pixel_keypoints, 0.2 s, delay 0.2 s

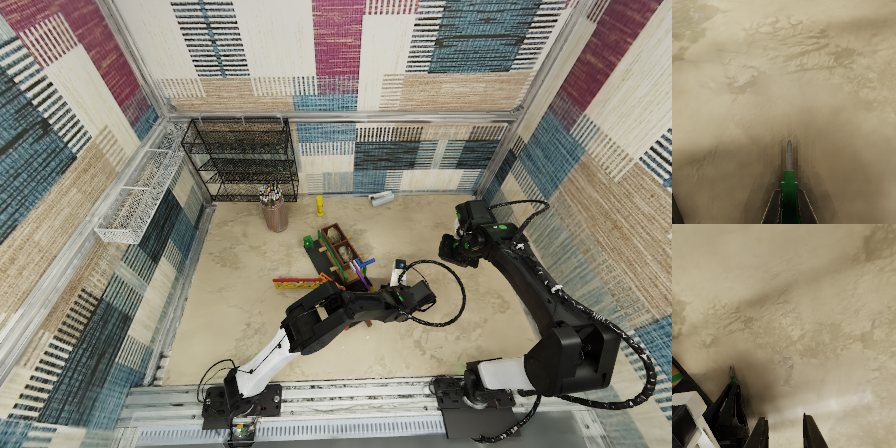R 323 93 826, -5 27 96, 95 32 -4, 22. L 191 214 948, 8 -11 99, 99 11 -7, 9. Camera 889, 0 -63 -78

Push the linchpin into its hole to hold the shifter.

R630536500602543500618552500 L560612459559591464553590464
